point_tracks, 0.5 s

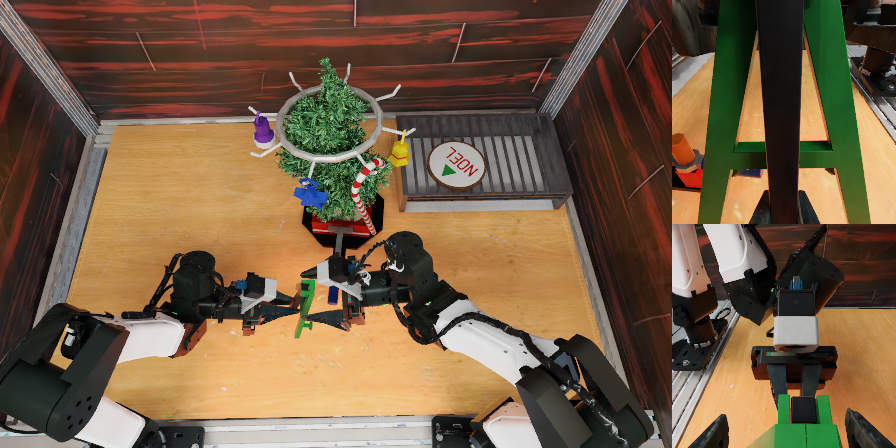R -46 120 758, -98 13 16, -5 -89 45, 70. L -78 151 832, 98 7 18, 2 89 -46, 12. Camera 924, -2 -46 -89
0: (379.9, 288.0, 0.739)
1: (309.2, 322.3, 0.738)
2: (308.2, 270.5, 0.778)
10: (226.7, 303.3, 0.811)
11: (293.3, 314.4, 0.825)
12: (293.8, 297.6, 0.840)

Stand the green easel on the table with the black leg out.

0: (379.9, 286.5, 0.739)
1: (308.4, 319.6, 0.739)
2: (308.9, 267.3, 0.781)
10: (226.7, 303.3, 0.811)
11: (293.4, 311.4, 0.828)
12: (293.7, 300.8, 0.837)
